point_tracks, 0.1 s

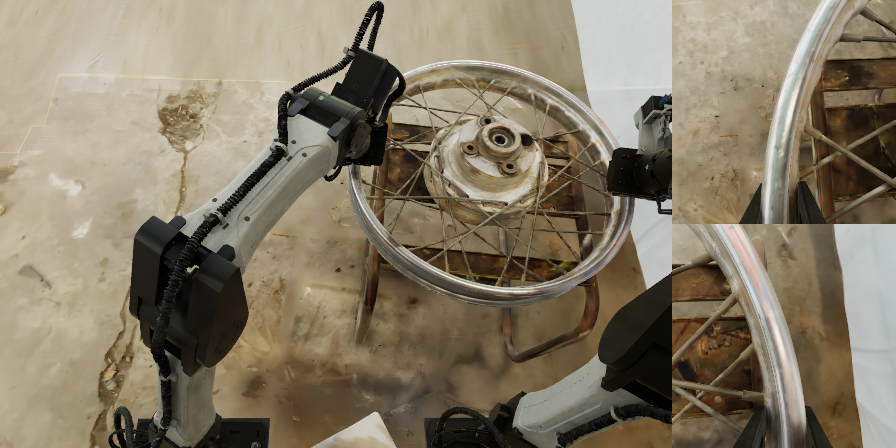R 463 -70 701, 14 1 99, 98 15 -14, 24. L 35 -132 728, 14 -9 99, 98 15 -12, 20. Camera 1059, -1 -44 -90
0: (666.5, 170.8, 0.582)
1: (606.6, 179.0, 0.704)
2: (635.4, 182.6, 0.698)
10: (348.9, 137.9, 0.610)
11: (368.2, 147.1, 0.726)
12: (344.8, 144.2, 0.731)

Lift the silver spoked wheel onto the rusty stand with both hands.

0: (668.8, 151.7, 0.578)
1: (614.6, 160.2, 0.698)
2: (627.8, 161.6, 0.695)
10: (353.7, 124.4, 0.591)
11: (364.9, 130.0, 0.708)
12: (352.8, 128.7, 0.709)
